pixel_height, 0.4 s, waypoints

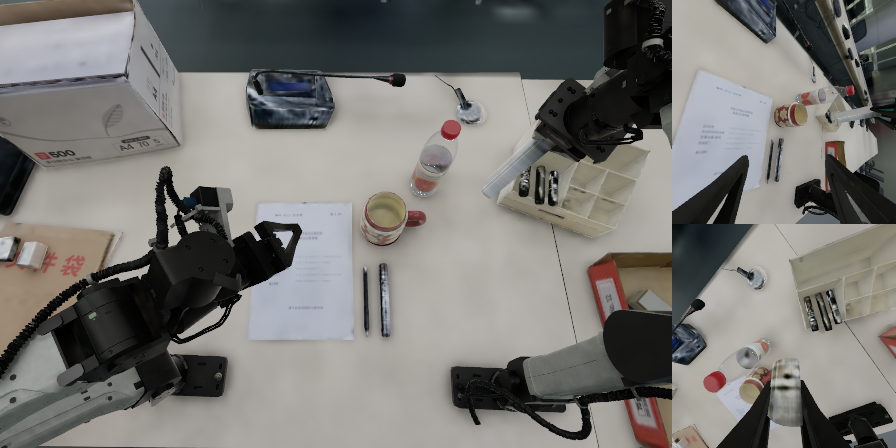R 321 461 304, 4 95 30, 78 16 -61, 25. L -92 508 158, 50 60 62, 70 -70 11, 79. Camera 728, 0 94 34, 100 0 0

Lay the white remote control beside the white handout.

R520186232475536546475 L333247204511480458499
